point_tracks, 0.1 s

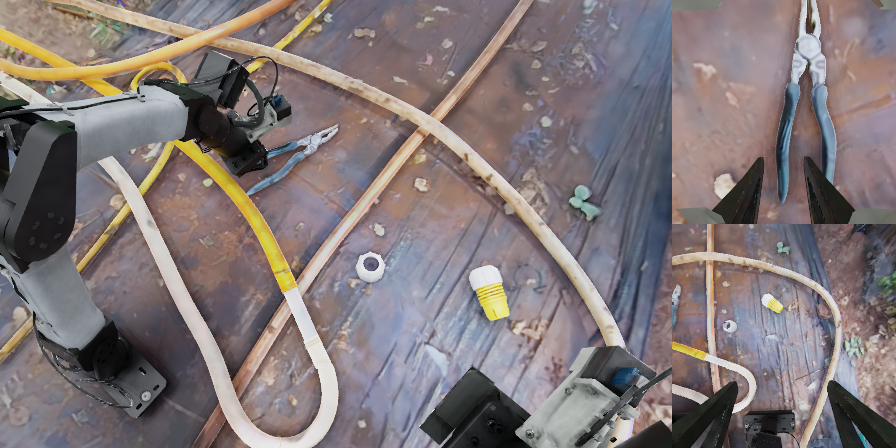R 159 178 388, 32 -2 95, 76 60 -24, 92. L -150 -127 821, 28 14 95, 56 78 -28, 43. Camera 753, 0 -35 -94
0: (528.2, 512.7, 0.274)
1: (462.5, 381.4, 0.401)
2: (571.7, 471.9, 0.374)
10: (222.3, 134.9, 0.707)
11: (264.8, 168.7, 0.812)
12: (247.8, 144.1, 0.829)

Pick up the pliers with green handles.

10: (225.6, 136.2, 0.721)
11: (266.3, 170.5, 0.826)
12: (249.9, 146.5, 0.844)
